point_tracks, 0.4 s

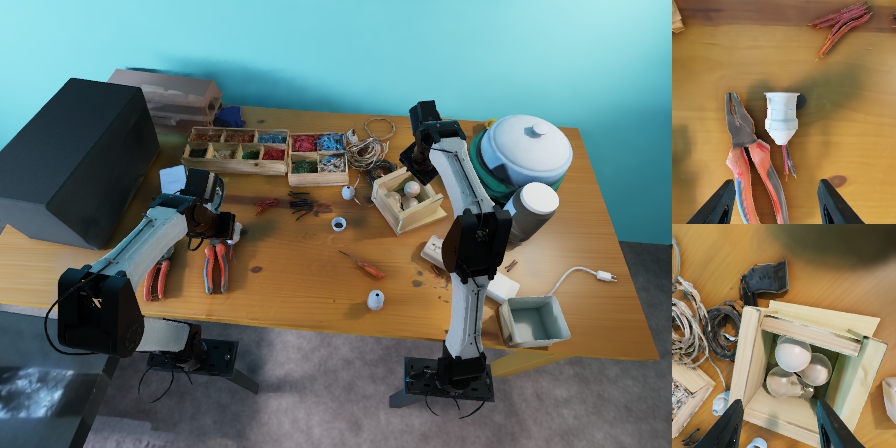R 223 -143 976, 8 16 98, 66 73 -17, 53. L -302 16 935, 0 18 98, 100 5 -1, 58. Camera 935, 2 -50 -86
0: (424.9, 156.5, 0.858)
1: (408.4, 162.4, 0.982)
2: (426.9, 181.2, 0.970)
10: (204.1, 221.6, 0.817)
11: (235.5, 230.8, 0.935)
12: (206.0, 229.4, 0.935)

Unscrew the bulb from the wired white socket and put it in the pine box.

done
